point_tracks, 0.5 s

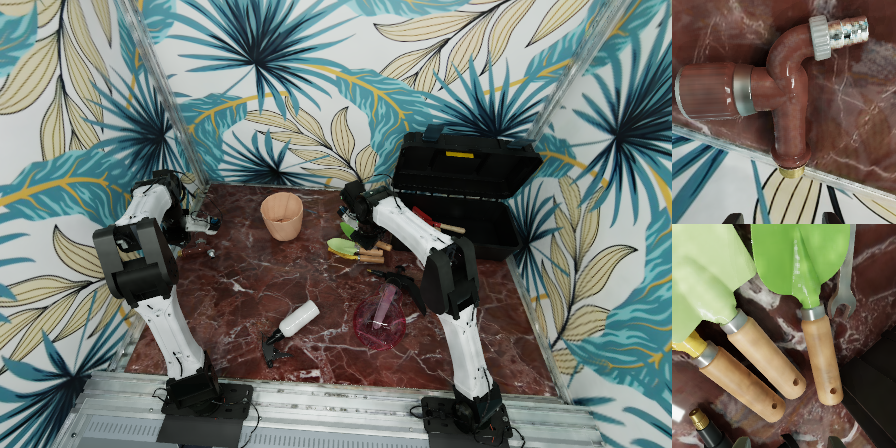R 109 50 894, 17 38 91, 65 -73 19, 36. L -468 47 883, -22 52 82, 22 85 -48, 38. Camera 817, 3 -63 -77
0: (368.9, 225.5, 0.785)
1: (365.6, 247.0, 0.888)
2: (377.0, 233.4, 0.899)
10: (173.0, 218.1, 0.784)
11: (182.3, 247.7, 0.869)
12: (182.9, 231.1, 0.897)

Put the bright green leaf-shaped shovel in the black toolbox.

0: (370.0, 228.7, 0.825)
1: (370.3, 246.6, 0.932)
2: (376.7, 230.9, 0.942)
10: (173.0, 218.1, 0.784)
11: (182.2, 247.7, 0.869)
12: (182.8, 231.1, 0.897)
